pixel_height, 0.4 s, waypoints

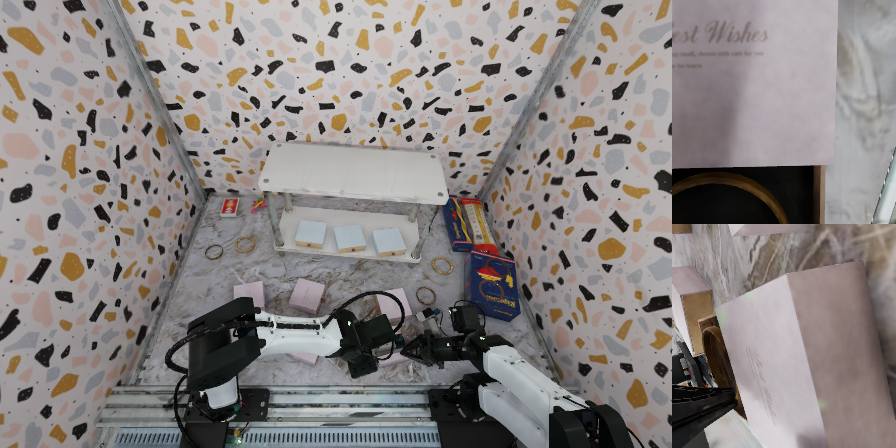R 201 823 240, -82 56 10, 55 82 -12, 2. L 93 828 220, 29 96 5, 25 -2 -97, 4. Camera 870, 1 77 64, 100 -2 0

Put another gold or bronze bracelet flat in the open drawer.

R408358022492505486501 L363360049500500501515
